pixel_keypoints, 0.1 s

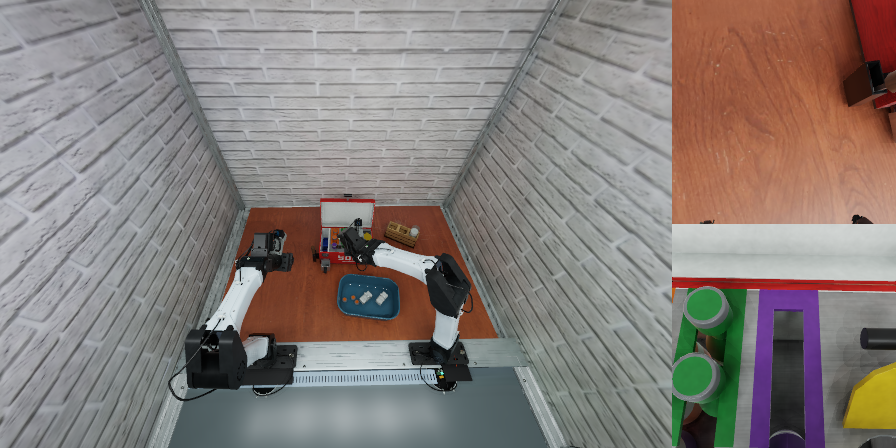R 86 87 935, 2 -11 99, 100 1 -2, 23. L -204 141 859, 16 8 98, 98 9 -17, 56. Camera 906, 0 -63 -77

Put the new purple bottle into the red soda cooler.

R522537503518528502523528503 L436557500459554499440551501
